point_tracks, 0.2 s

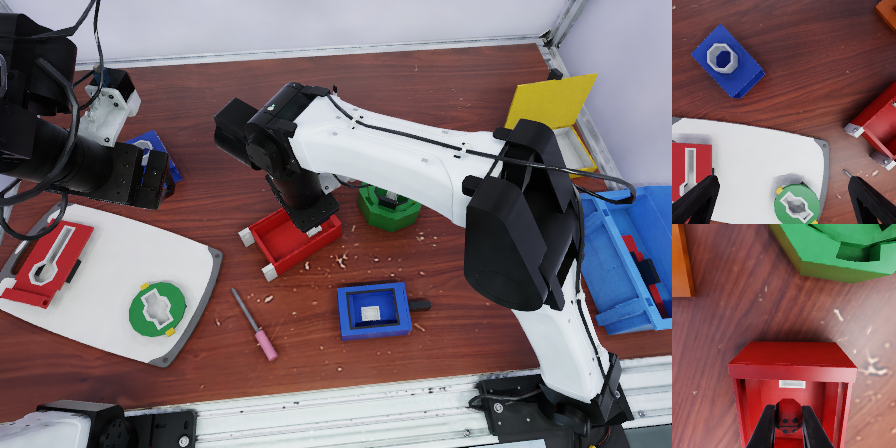R -42 -21 627, 7 30 95, 56 78 -29, 17. L -267 -56 507, 3 7 100, 99 16 -5, 95. Camera 617, 0 -44 -90
0: (297.4, 181.7, 0.513)
1: (303.9, 202.6, 0.633)
2: (316.2, 220.0, 0.622)
10: (65.6, 160.0, 0.387)
11: (174.8, 188.5, 0.504)
12: (90.9, 174.7, 0.509)

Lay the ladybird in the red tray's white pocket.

0: (298.3, 183.7, 0.526)
1: (306.2, 206.5, 0.645)
2: (316.8, 221.3, 0.634)
10: (65.8, 160.2, 0.387)
11: (175.3, 188.6, 0.504)
12: (90.7, 174.7, 0.509)
